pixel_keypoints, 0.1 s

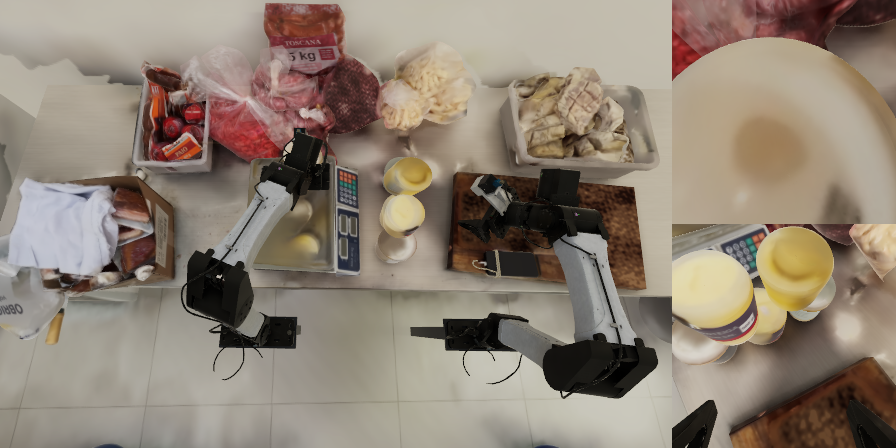R 336 -38 796, -57 -16 81, 58 -78 25, 94. L -87 -135 877, -1 -22 97, 100 1 1, 94. Camera 954, -1 -30 -95

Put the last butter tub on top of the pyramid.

R686487500623506499647449501 L464431505491425504446424504
